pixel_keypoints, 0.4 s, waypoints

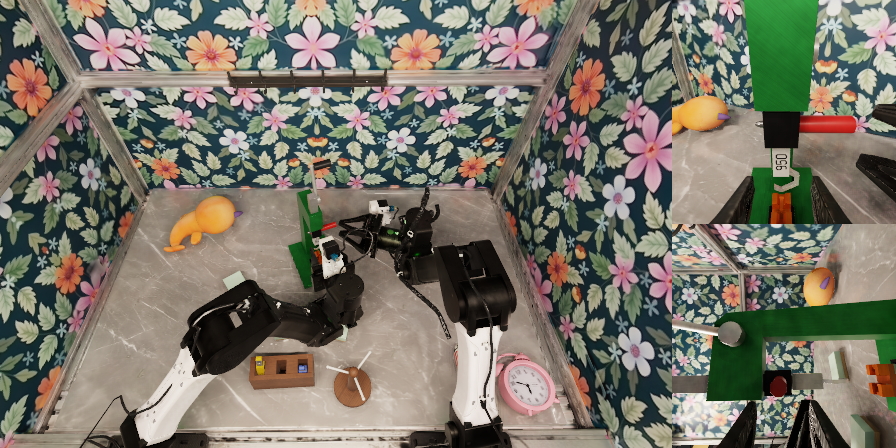R 20 12 921, -95 -22 20, 1 65 76, 36. L -35 62 917, -36 -72 59, 93 -29 22, 41. Camera 885, -1 -64 -77

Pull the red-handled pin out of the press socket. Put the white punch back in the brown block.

R544518505497491508497510502 L500584519492521517472531518
